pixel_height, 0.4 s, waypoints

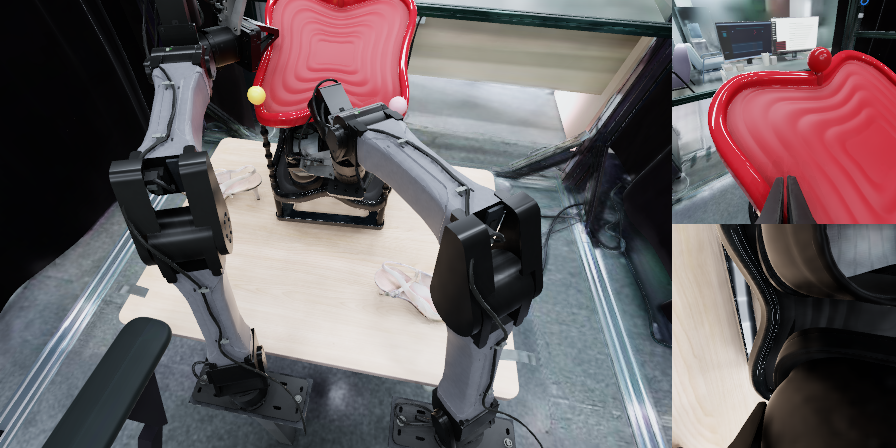R 30 515 506, 6 86 51, 16 -51 85, 22. L -119 305 676, 66 14 74, 74 4 -67, 4. Camera 700, 0 79 61, 100 0 0

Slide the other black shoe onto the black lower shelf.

R350183176502500501478 L272043376493499499501
